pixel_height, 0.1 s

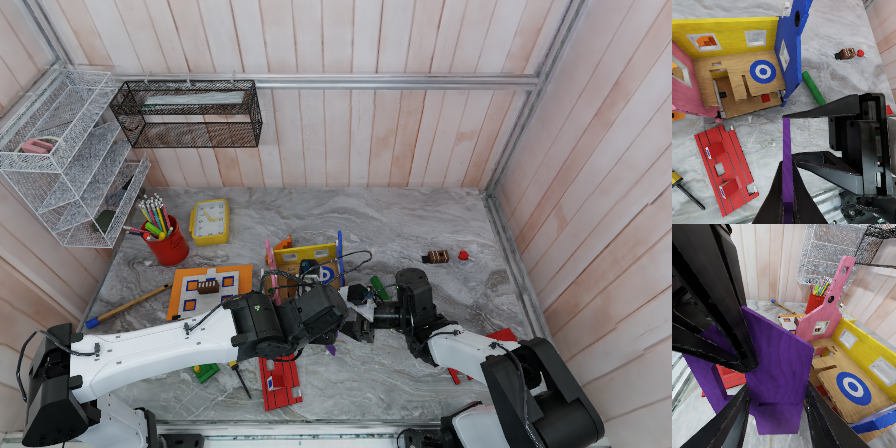R -6 728 355, -96 22 15, 13 -9 99, 50. L -30 692 327, 27 80 54, 96 -22 -16, 6. Camera 877, 0 77 64, 100 0 0

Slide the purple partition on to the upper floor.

R333313150500500500488 L321318185500500500494
